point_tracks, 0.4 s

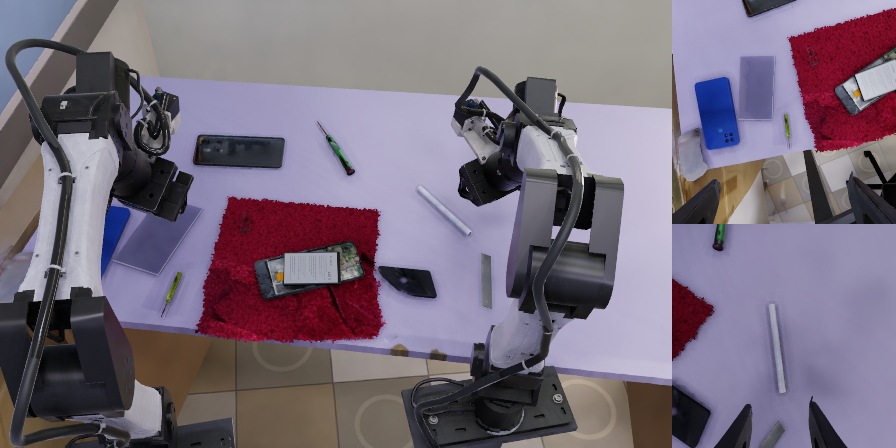R 213 -59 1167, -26 16 95, 86 -40 30, 37. L -244 -37 990, 6 26 96, 94 32 -15, 86. Camera 997, 0 -61 -79
0: (511.8, 167.2, 1.052)
1: (459.3, 193.0, 1.158)
2: (489.3, 178.5, 1.175)
10: (117.6, 165.2, 0.874)
11: (185.8, 208.4, 0.982)
12: (112.8, 183.1, 0.997)

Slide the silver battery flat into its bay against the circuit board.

0: (508.6, 181.7, 1.091)
1: (455.0, 205.6, 1.192)
2: (477.8, 190.9, 1.211)
10: (173.8, 177.4, 0.930)
11: (229.3, 236.6, 1.022)
12: (183.1, 192.2, 1.059)
